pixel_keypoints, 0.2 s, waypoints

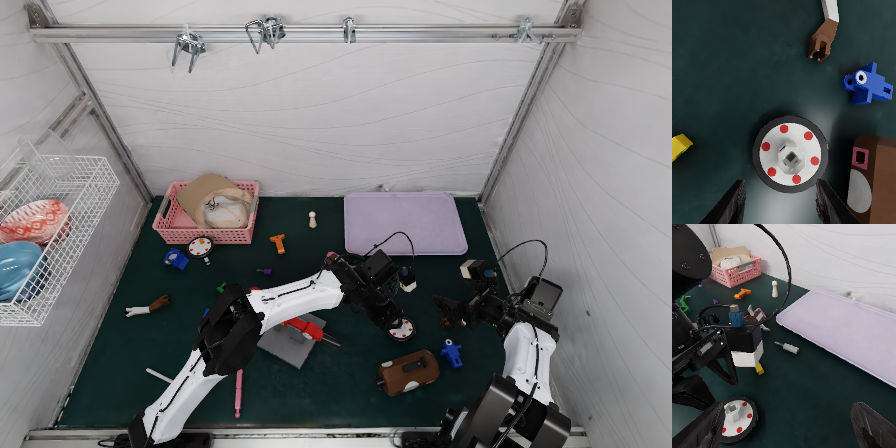R 262 147 814, -60 -32 74, 77 -49 41, 91. L 140 234 898, 54 53 66, 47 46 -76, 48. Camera 900, 0 -65 -76

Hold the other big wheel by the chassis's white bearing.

R663635500 L540617521568654524554631517
